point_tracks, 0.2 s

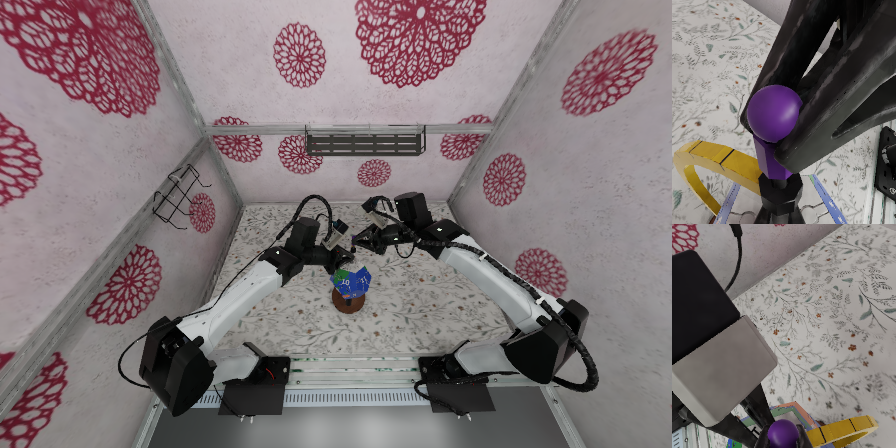R 61 49 614, -85 18 49, 39 -40 83, 13. L 44 103 638, 84 13 52, 43 41 -80, 10. Camera 799, 0 -64 -77
0: (396.0, 234.1, 0.555)
1: (354.5, 243.0, 0.600)
2: (357.9, 237.8, 0.628)
10: (315.7, 255.2, 0.576)
11: (352.4, 259.6, 0.626)
12: (347.8, 254.5, 0.650)

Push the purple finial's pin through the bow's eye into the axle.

0: (396.4, 234.6, 0.555)
1: (355.5, 242.2, 0.605)
2: (357.6, 239.1, 0.622)
10: (315.8, 255.3, 0.576)
11: (351.7, 259.0, 0.630)
12: (348.5, 255.6, 0.646)
